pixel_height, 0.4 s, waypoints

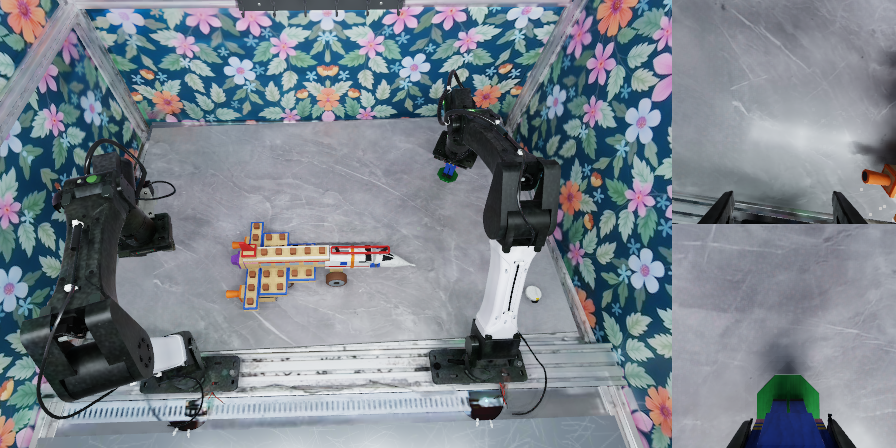R 321 774 668, 22 90 38, 88 -1 -48, 43. L -366 705 362, -4 99 13, 98 1 20, 54. Camera 877, 1 86 51, 100 -1 0

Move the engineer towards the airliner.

R407185112510448501457 L158248173500500500499
